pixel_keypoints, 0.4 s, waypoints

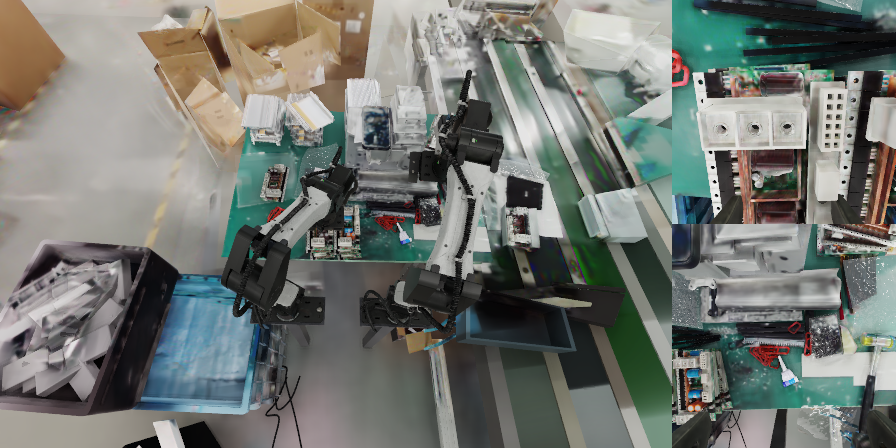R 233 -122 749, -1 0 100, 100 7 1, 94. L -36 1 914, -8 27 96, 100 0 8, 52. Camera 905, 2 -46 -89

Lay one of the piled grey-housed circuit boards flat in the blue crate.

L469474433474494441463497441
